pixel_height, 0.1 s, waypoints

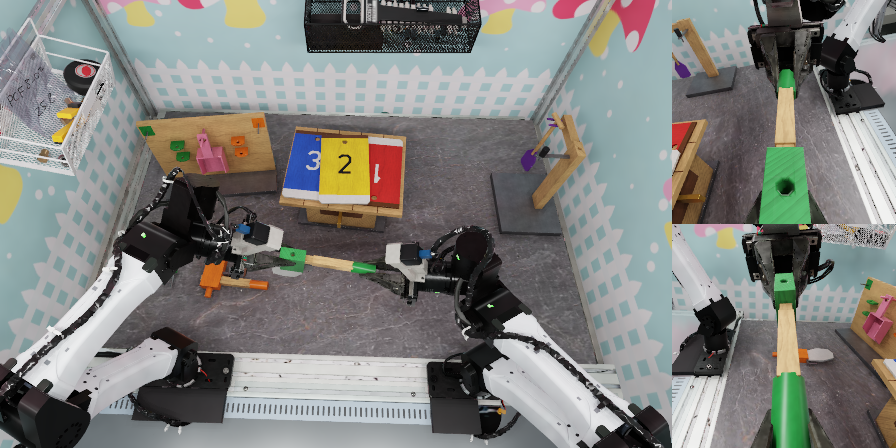R 55 681 283, -98 11 14, 13 -10 99, 18. L -83 655 297, 93 36 -6, -12 15 -98, 20. Camera 922, 0 87 48, 100 0 0

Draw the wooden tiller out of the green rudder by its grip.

R371274237502499500482 L284260265497499502480
